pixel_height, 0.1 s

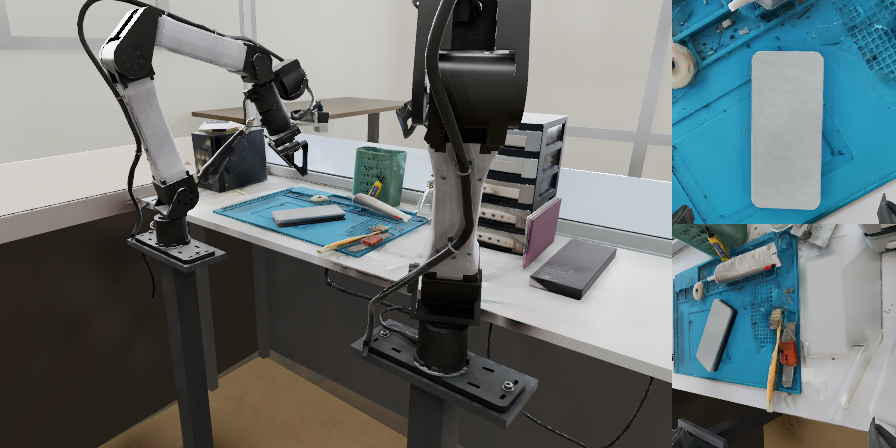R 158 160 846, -9 73 68, 61 58 -54, 91. L -91 244 1111, 36 92 14, 36 1 -93, 91. Camera 380, 0 33 94, 100 0 0

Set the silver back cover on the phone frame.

R427151220500500500501 L297164140500501499501
